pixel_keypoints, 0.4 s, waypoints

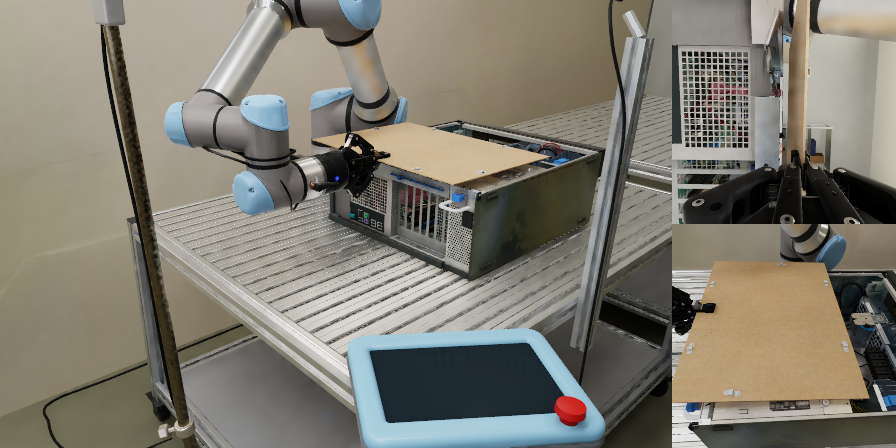R 90 -132 1176, 77 -27 58, -2 -92 -40, 4. Camera 525, 0 -92 -39

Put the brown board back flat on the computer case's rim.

R501430507547415505547403507
